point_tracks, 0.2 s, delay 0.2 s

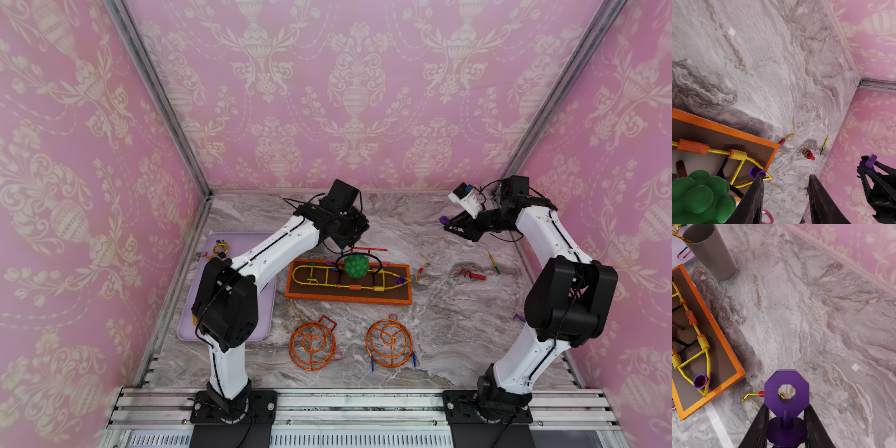R 330 4 878, -60 11 79, 64 -52 56, 25. L 71 19 854, 51 13 85, 63 -73 -26, 33. Camera 882, 0 -63 -78
0: (492.8, 220.4, 0.783)
1: (447.3, 229.5, 0.865)
2: (454.1, 221.3, 0.891)
10: (340.0, 225.5, 0.751)
11: (367.5, 224.1, 0.847)
12: (355.2, 237.7, 0.860)

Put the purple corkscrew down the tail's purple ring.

0: (474.3, 206.4, 0.751)
1: (424.8, 215.1, 0.802)
2: (425.1, 209.2, 0.813)
10: (375.9, 226.0, 0.690)
11: (412.2, 209.8, 0.753)
12: (398.3, 218.6, 0.788)
